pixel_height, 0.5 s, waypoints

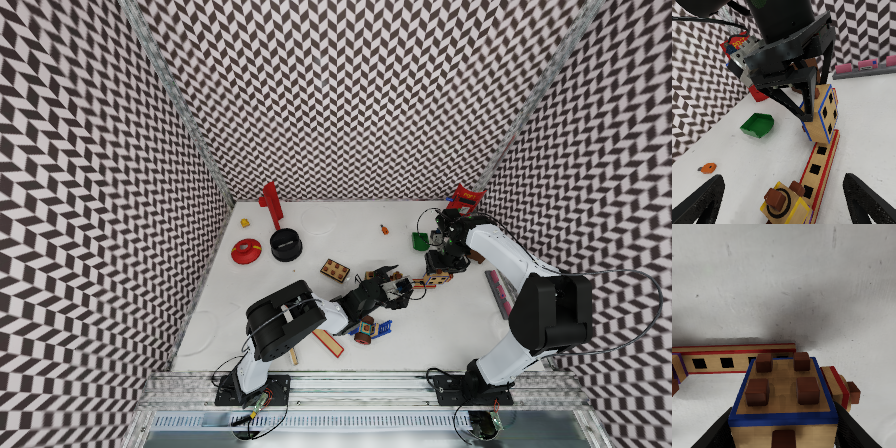R 338 704 361, 0 100 1, 100 0 3, 64. L 205 682 324, 82 15 56, 47 39 -79, 85. Camera 797, -1 78 63, 100 1 0

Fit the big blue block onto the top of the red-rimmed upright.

R438272090499501500459 L402279115500500500501
